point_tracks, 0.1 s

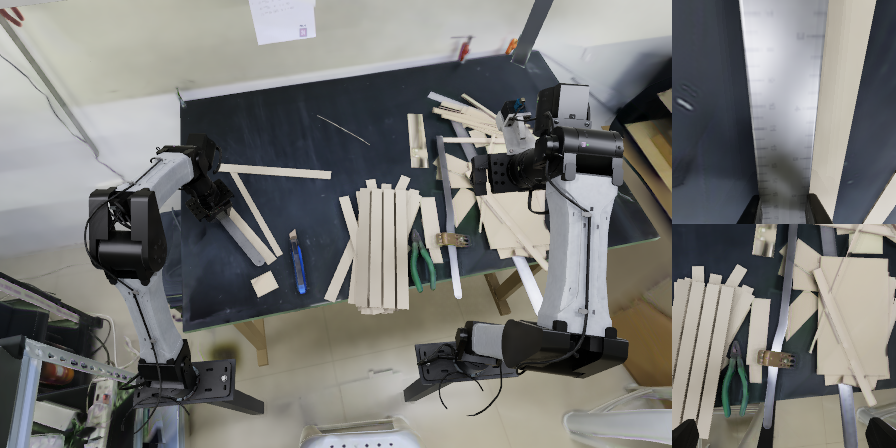R 300 -86 725, -3 0 100, 100 -9 3, 95. L -294 -21 1021, 9 45 89, 76 -61 23, 26. Camera 912, -1 -47 -88
0: (534.1, 167.5, 0.605)
1: (468.7, 180.0, 0.724)
2: (530.2, 174.3, 0.727)
10: (203.9, 191.4, 0.914)
11: (229.3, 210.4, 1.026)
12: (214.6, 221.3, 1.015)

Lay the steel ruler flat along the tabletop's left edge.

10: (202.3, 190.0, 0.910)
11: (227.2, 209.3, 1.022)
12: (214.3, 219.0, 1.013)
